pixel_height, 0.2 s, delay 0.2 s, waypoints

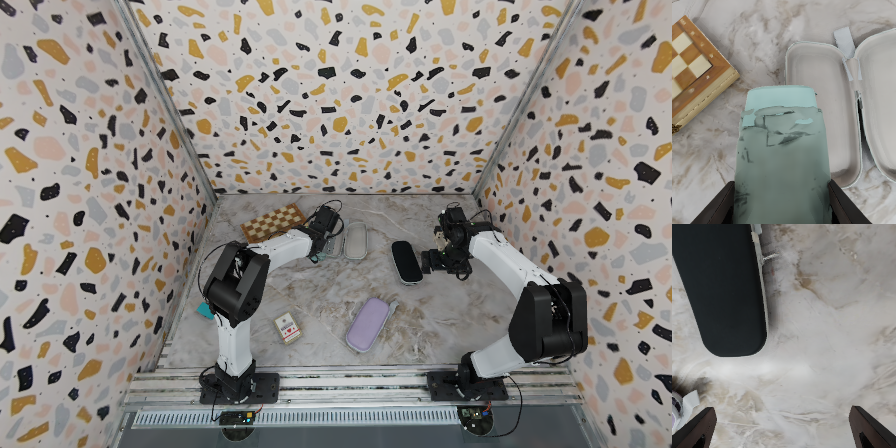R 328 749 445, -1 99 16, 100 1 1, 91. L -47 779 579, -1 79 62, 98 12 -14, 58. Camera 870, 1 77 64, 100 -1 0

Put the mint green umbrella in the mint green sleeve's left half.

R438271121500500500501 L329229106505502509459
